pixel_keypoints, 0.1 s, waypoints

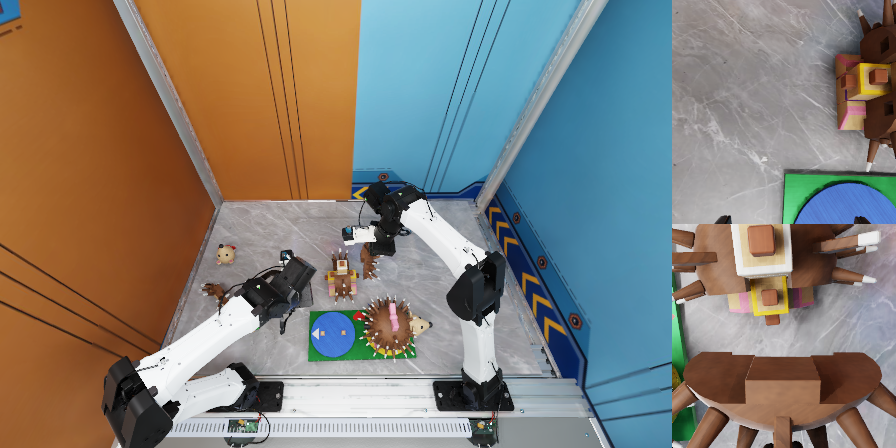R 114 86 842, -20 59 78, 1 -80 60, 7. L -106 194 781, 10 14 99, 99 -15 -7, 56. Camera 884, -1 -65 -76

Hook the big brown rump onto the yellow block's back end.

R537514535526554528525546522 L452610501474600501451604500
